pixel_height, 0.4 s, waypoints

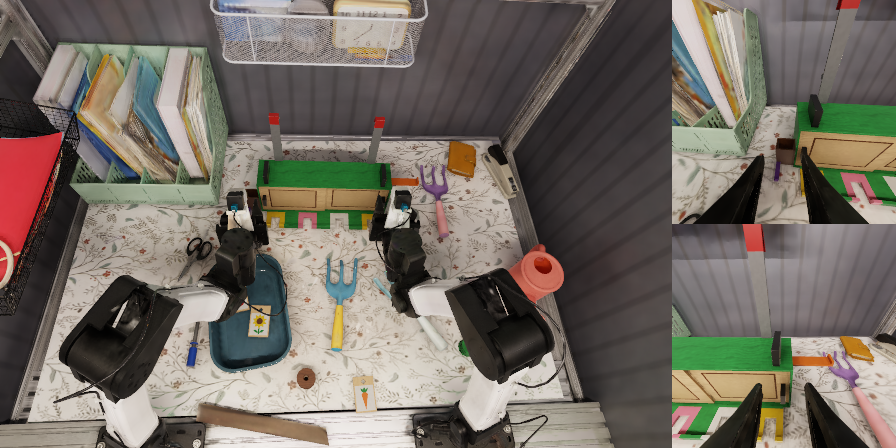R 165 774 465, -3 13 99, 100 2 3, 41. L -162 782 447, -8 20 98, 100 -1 8, 41. Camera 908, 5 89 46, 100 -5 0

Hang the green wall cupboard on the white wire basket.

R387197145504502500499 L257197144511505501499
